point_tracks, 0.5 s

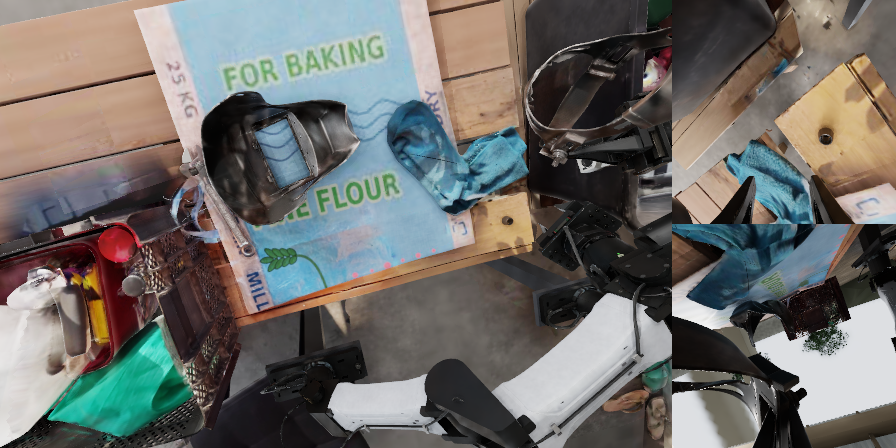R 359 -111 470, -95 18 26, 13 97 -20, 10. L 392 -9 569, 12 -38 92, -48 79 39, 41. Camera 623, 10 18 -98
0: (673.6, 129.0, 0.439)
1: (572.6, 140.6, 0.473)
2: (578.3, 159.0, 0.467)
10: (594.1, 248.7, 0.459)
11: (539.8, 232.0, 0.581)
12: (565.0, 205.3, 0.557)

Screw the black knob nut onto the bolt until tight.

0: (677.8, 125.3, 0.440)
1: (578.1, 137.5, 0.470)
2: (581.5, 150.0, 0.466)
10: (566.0, 244.5, 0.508)
11: (511.2, 238.8, 0.630)
12: (531.1, 212.8, 0.618)
